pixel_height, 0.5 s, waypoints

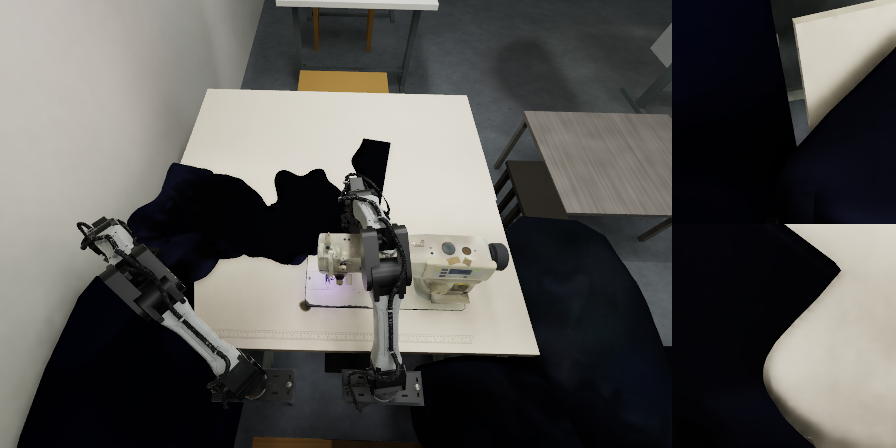R 70 937 523, -5 99 10, 38 11 -92, 13. L -538 936 388, 0 100 -1, 19 1 98, 9. Camera 953, 1 85 52, 100 -2 0

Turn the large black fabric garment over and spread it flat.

R353234034502498501555 L155275018500502499491
